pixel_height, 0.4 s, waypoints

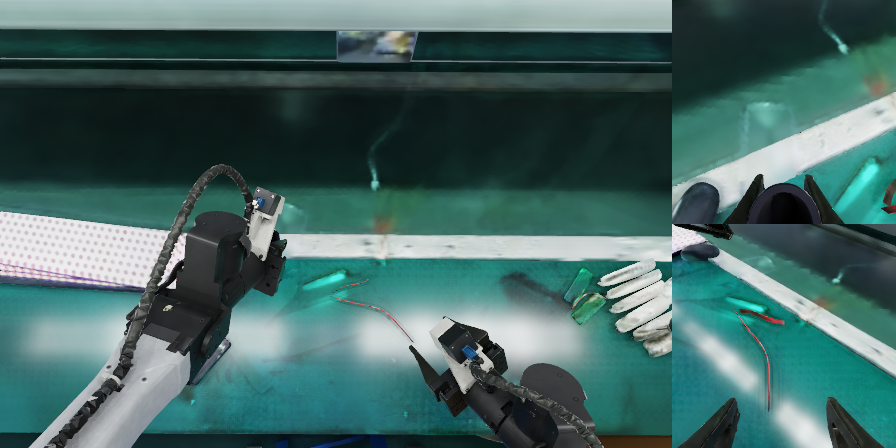R 144 595 40, -49 54 69, 78 -7 62, 64. L -99 598 190, 29 73 63, 91 -1 -40, 30. Camera 683, 0 94 35, 100 0 0

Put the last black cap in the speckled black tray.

R452344135490498503530 L245262115507492497479
